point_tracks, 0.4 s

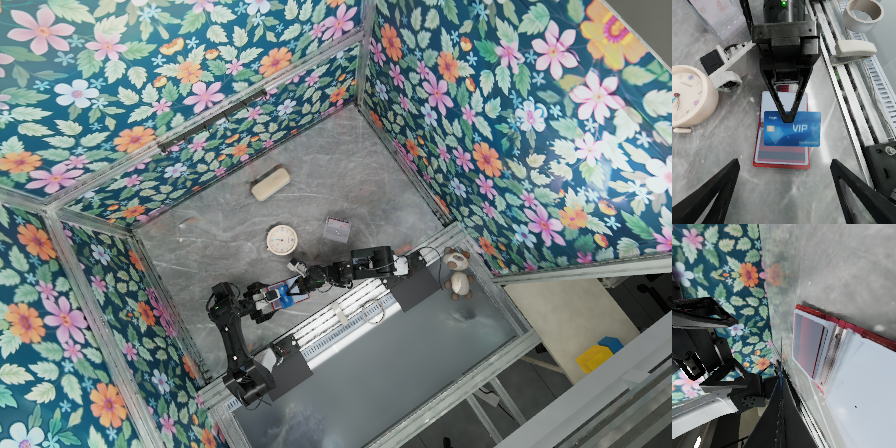R -181 269 1299, -86 46 21, 30 11 95, 1. L -246 280 1250, 60 -8 80, 38 91 -19, 94. Camera 1388, 0 -21 -98
0: (315.8, 279.8, 1.273)
1: (288.5, 292.9, 1.289)
2: (290.8, 292.5, 1.308)
10: (244.5, 307.5, 1.154)
11: (275.8, 313.0, 1.239)
12: (265.4, 284.2, 1.261)

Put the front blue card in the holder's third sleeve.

0: (312.8, 280.6, 1.262)
1: (283.9, 292.9, 1.268)
2: (285.7, 292.5, 1.288)
10: (244.5, 307.5, 1.154)
11: (275.8, 313.1, 1.239)
12: (265.4, 284.1, 1.261)
